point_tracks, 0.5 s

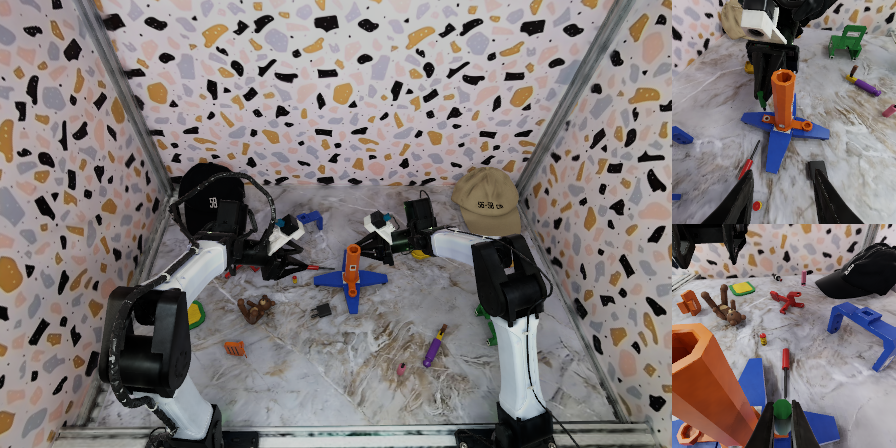R 56 66 964, -97 19 18, -2 -74 67, 11. L -84 79 855, 83 15 53, 28 71 -64, 44. Camera 867, 3 -65 -76
0: (402.9, 240.9, 0.943)
1: (357.6, 253.9, 0.954)
2: (356.8, 244.6, 0.974)
10: (250.7, 252.3, 0.791)
11: (303.1, 268.8, 0.835)
12: (297.1, 247.7, 0.876)

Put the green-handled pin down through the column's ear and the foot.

0: (402.0, 242.8, 0.944)
1: (356.5, 254.0, 0.953)
2: (355.8, 247.8, 0.966)
10: (250.7, 252.2, 0.791)
11: (303.2, 268.7, 0.835)
12: (297.1, 247.6, 0.876)
